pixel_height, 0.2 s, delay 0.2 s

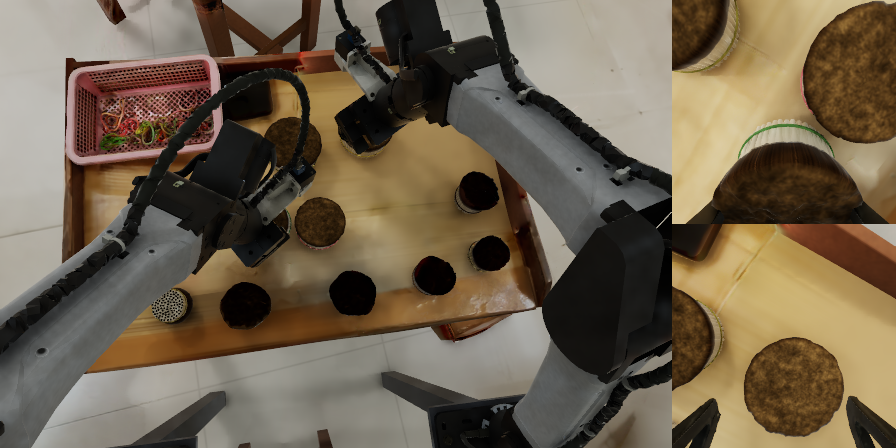R 102 556 330, -23 92 31, 77 -2 63, 91. L -53 591 161, 23 95 20, 65 1 -76, 60. Camera 636, 9 96 27, 100 -10 0

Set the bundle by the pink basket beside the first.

R370115079500501500501 L270227037501506498484
